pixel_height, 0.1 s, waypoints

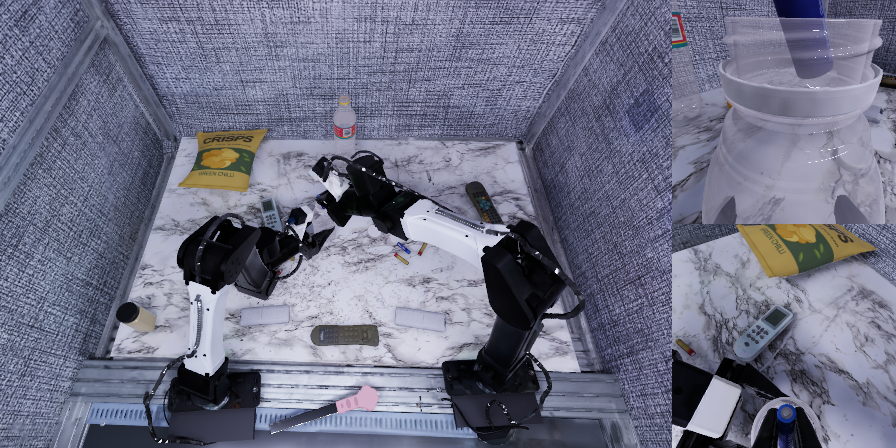R -50 704 489, -70 54 46, 55 0 84, 9. L -55 819 488, 77 8 63, 63 1 -77, 53. Camera 882, -2 86 51, 100 3 0

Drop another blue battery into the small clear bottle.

R323199178501500500509 L323224064499500500490
